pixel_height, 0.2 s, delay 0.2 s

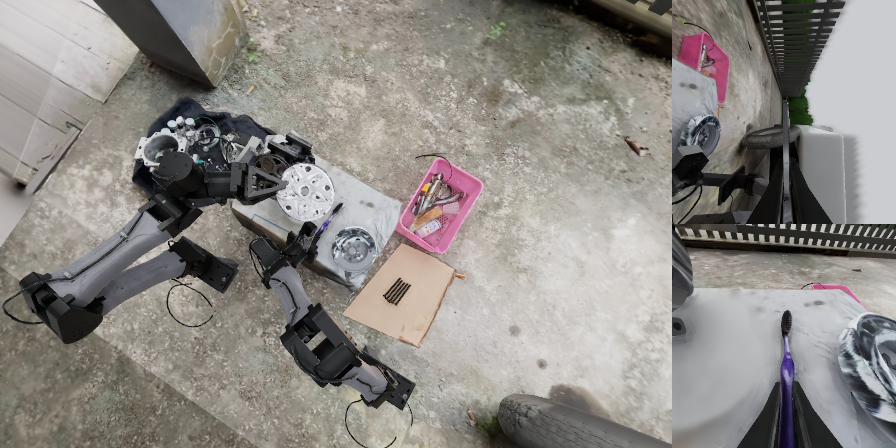R -53 858 127, 58 49 66, 78 -8 -62, 14. L -119 573 185, 100 6 1, 6 -100 1, 7. Camera 1119, 0 98 18, 100 0 0

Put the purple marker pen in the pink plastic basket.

R329238361509461507486 L280186546500500500493
